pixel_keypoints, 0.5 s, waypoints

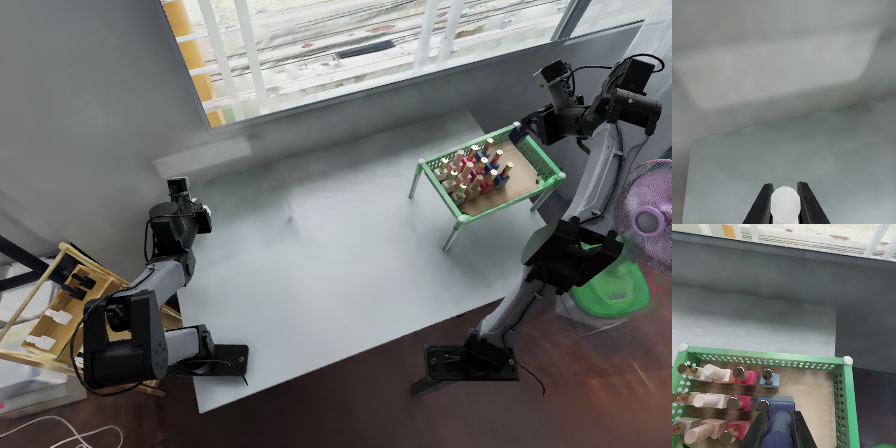R 419 -225 841, -34 -27 90, 87 -45 20, 17. L -354 -53 980, -6 -60 79, 100 -7 3, 17. Camera 962, -1 -47 -88

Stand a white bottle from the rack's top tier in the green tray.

R751357546698357542705351539 L386508503412472504404469508
